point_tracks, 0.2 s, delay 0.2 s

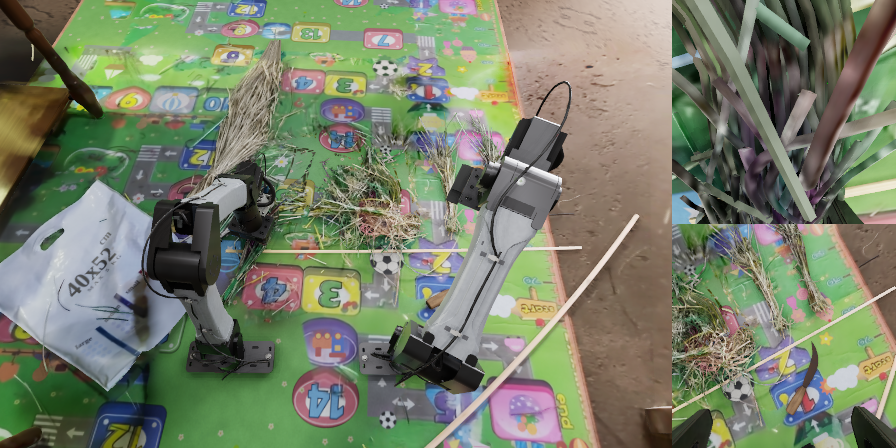R 281 -45 675, 23 -1 97, 89 41 -21, 92. L -215 40 988, 0 49 87, 96 26 -14, 51. Camera 915, 0 -47 -88
0: (500.1, 195.3, 0.558)
1: (457.8, 188.1, 0.686)
2: (516.2, 211.9, 0.663)
10: (248.2, 216.4, 0.883)
11: (269.6, 242.0, 0.983)
12: (245.4, 235.2, 0.993)

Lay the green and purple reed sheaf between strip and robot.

0: (500.0, 195.3, 0.558)
1: (457.7, 188.0, 0.687)
2: (516.3, 212.0, 0.663)
10: (244.8, 203.8, 0.840)
11: (260.0, 229.7, 0.943)
12: (249.3, 226.6, 0.948)
